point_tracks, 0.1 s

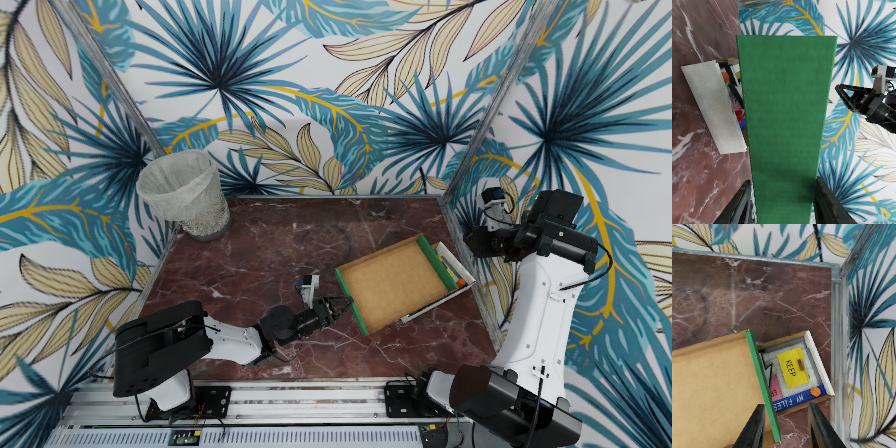R 340 32 607, -8 -6 100, 99 -9 8, 31. L 29 211 658, 90 -33 29, 10 -50 -86, 43. Camera 798, 1 -62 -78
0: (512.1, 243.5, 0.487)
1: (463.7, 237.9, 0.605)
2: (483.3, 236.0, 0.609)
10: (304.8, 322.7, 0.623)
11: (348.4, 300.0, 0.631)
12: (345.1, 305.2, 0.685)

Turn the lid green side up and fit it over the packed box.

0: (512.6, 242.8, 0.490)
1: (464.7, 234.5, 0.607)
2: (484.1, 233.1, 0.611)
10: (307.9, 318.2, 0.605)
11: (354.0, 299.2, 0.614)
12: (347.5, 295.5, 0.664)
